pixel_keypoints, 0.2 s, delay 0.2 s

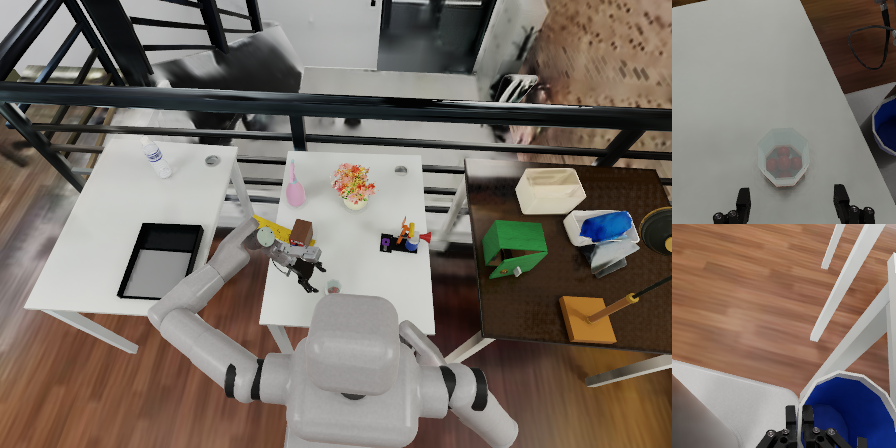R -15 431 1217, -77 36 53, -16 -91 39, 5. L -60 185 1255, 67 55 49, -30 81 -50, 69. Camera 1279, 0 -52 -85

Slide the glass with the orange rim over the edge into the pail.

R524689504495702505494695502 L456557502478604500487564504
